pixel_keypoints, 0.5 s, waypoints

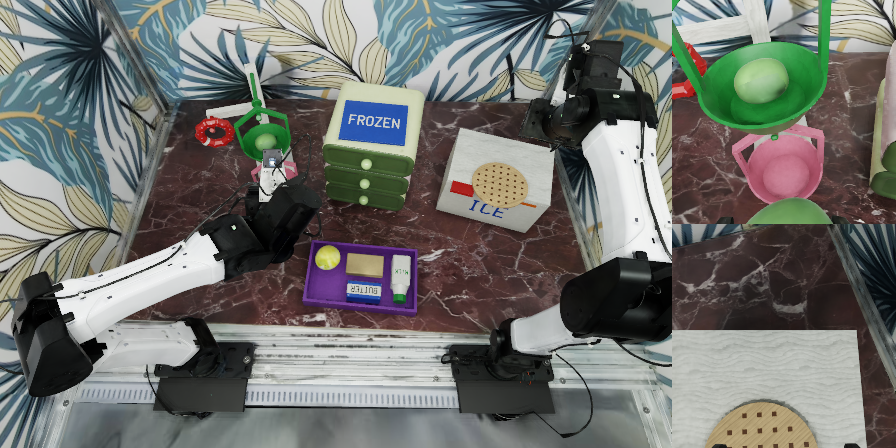R 399 -185 725, 21 -16 96, 95 27 -16, 50. L -118 -73 735, -13 -59 80, 99 -4 13, 41. Camera 844, -2 -48 -88

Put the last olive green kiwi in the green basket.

R730347500686351501727364499 L440487489449425480421433484
